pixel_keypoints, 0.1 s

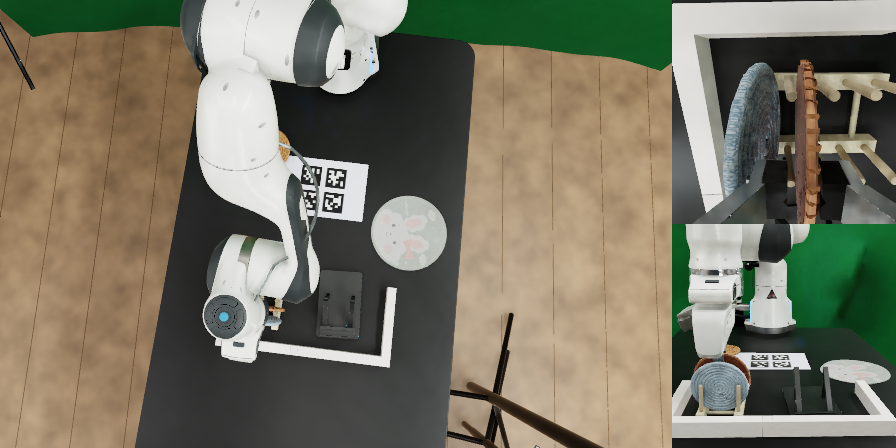R -170 180 1120, 1 11 99, 14 -98 11, 13. Camera 1242, 0 -17 -99

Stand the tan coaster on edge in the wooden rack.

R405630439416635446418615446
